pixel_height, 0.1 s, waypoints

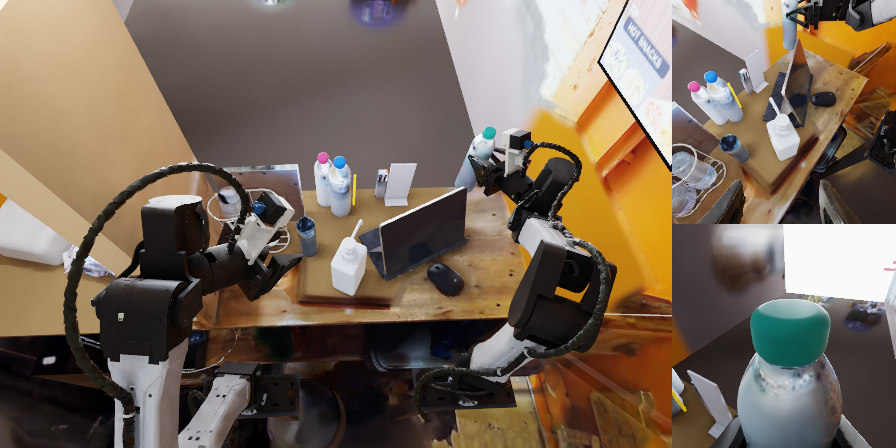R 318 663 556, -47 12 87, 88 3 47, 48. L -88 520 255, 63 57 52, 63 1 -77, 51. Camera 894, -2 87 49, 100 2 0

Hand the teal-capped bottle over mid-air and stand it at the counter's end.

R498169201503520499458 L285246373499499500500
